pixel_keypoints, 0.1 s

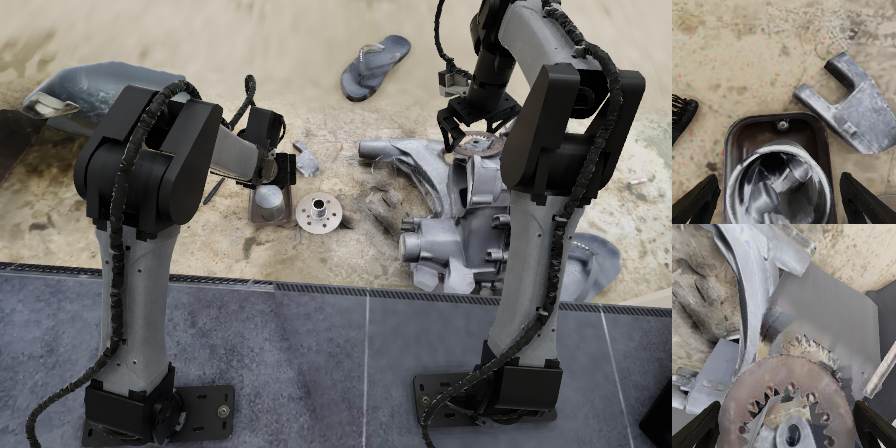R 259 -165 723, 6 53 84, 90 -39 18, 93. L -149 -120 839, -4 -11 99, 100 -1 3, 84. Camera 776, 3 -41 -91

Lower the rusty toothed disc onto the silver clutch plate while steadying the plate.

R651294500608389499658357501 L423409455458416463407416460
